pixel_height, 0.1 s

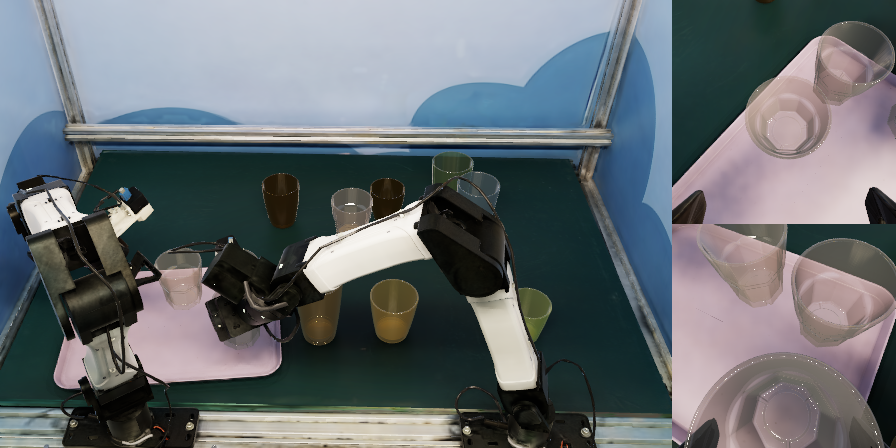R -160 862 795, -38 73 57, 84 2 54, 81. L -338 819 868, 49 73 48, 70 0 -71, 97. Camera 963, 0 65 76, 100 0 0

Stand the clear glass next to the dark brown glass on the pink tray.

R241312097500501498494 L137261144500500500501
